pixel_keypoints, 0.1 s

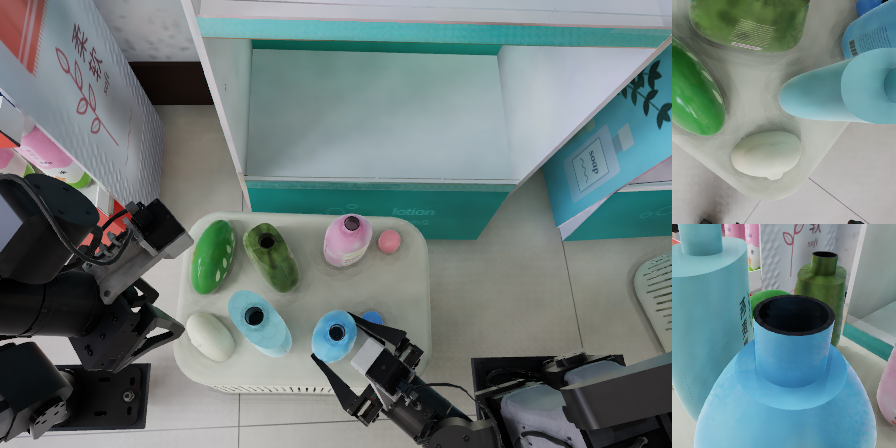R 2 139 600, -76 -57 31, 64 -73 24, 59. L -184 92 524, 46 23 86, 64 58 -50, 52. Camera 703, 5 -31 -95

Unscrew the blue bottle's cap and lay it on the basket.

R581773508490692516510655499 L212621490341676485308601493
